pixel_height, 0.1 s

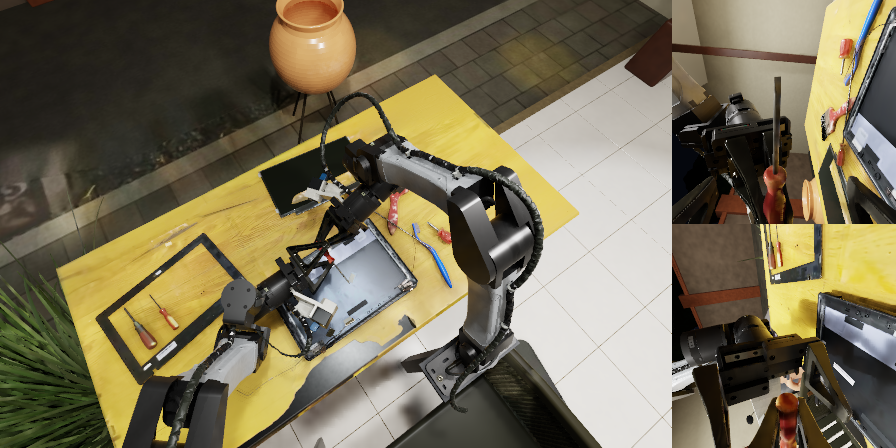R -30 641 245, -71 40 -58, 35 91 20, 14. L -21 646 220, 81 -1 58, 6 100 -6, 92. Camera 792, 0 91 41, 100 0 0

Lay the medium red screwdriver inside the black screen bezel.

R321243151500500500486 L327257148502501500501
